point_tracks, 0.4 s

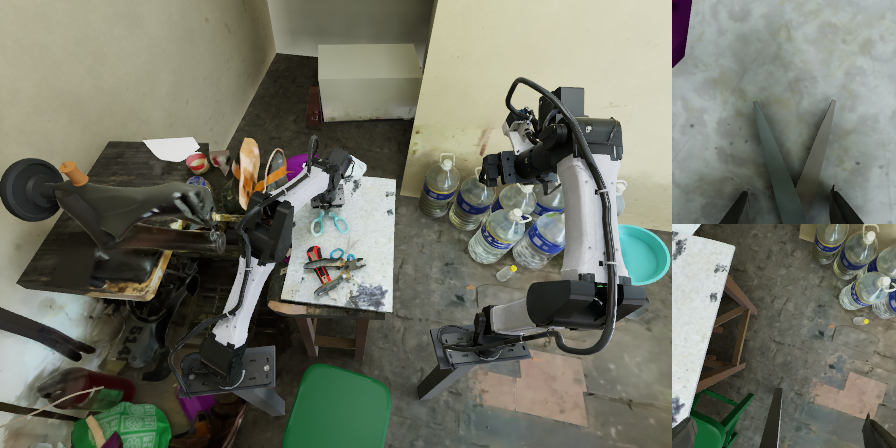R 365 -103 757, -4 9 100, 99 -10 5, 92. L -32 -63 1115, -6 25 97, 99 -8 8, 44. Camera 905, -3 -56 -83
0: (538.0, 161.5, 0.638)
1: (478.9, 178.7, 0.755)
2: (528.8, 174.1, 0.760)
10: (327.2, 191.5, 0.999)
11: (335.9, 203.4, 1.118)
12: (316.0, 204.9, 1.113)

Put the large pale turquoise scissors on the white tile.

0: (538.0, 161.5, 0.638)
1: (478.9, 178.6, 0.754)
2: (528.8, 174.0, 0.760)
10: (327.4, 190.5, 0.999)
11: (336.5, 202.1, 1.118)
12: (316.3, 203.9, 1.113)
